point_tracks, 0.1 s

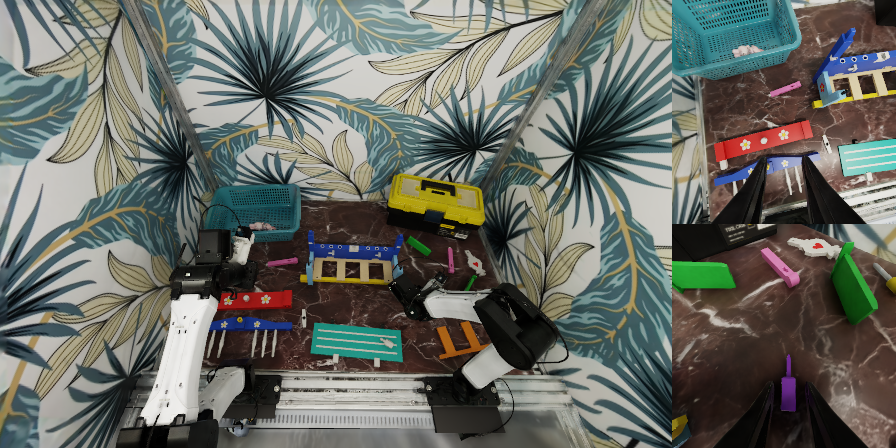R 313 254 926, 49 6 87, 71 56 -43, 35. L -239 127 737, 9 9 99, 98 15 -11, 38. Camera 893, 2 -63 -78
0: (419.2, 304.8, 0.821)
1: (419.9, 292.3, 0.938)
2: (433.6, 303.1, 0.914)
10: (227.6, 274.1, 0.618)
11: (259.1, 272.0, 0.734)
12: (239.2, 268.4, 0.740)

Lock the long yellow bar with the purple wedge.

0: (418.7, 304.7, 0.823)
1: (419.5, 292.6, 0.939)
2: (432.9, 303.2, 0.916)
10: (227.6, 274.1, 0.618)
11: (259.0, 272.0, 0.734)
12: (239.1, 268.4, 0.740)
